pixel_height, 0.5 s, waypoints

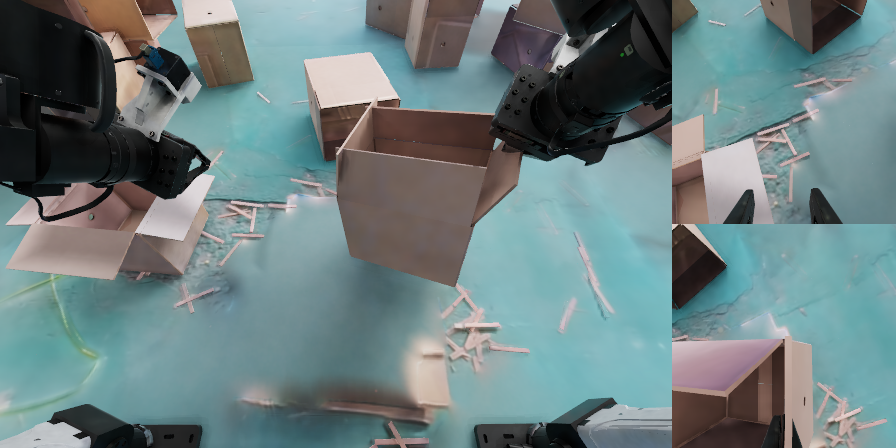R 217 243 287, 7 86 50, 89 18 -42, 3. L -210 278 307, 18 70 69, 89 19 -42, 37. Camera 554, -1 82 57, 100 2 0

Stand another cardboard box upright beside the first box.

R488173268510500515497 L191159276500500500501
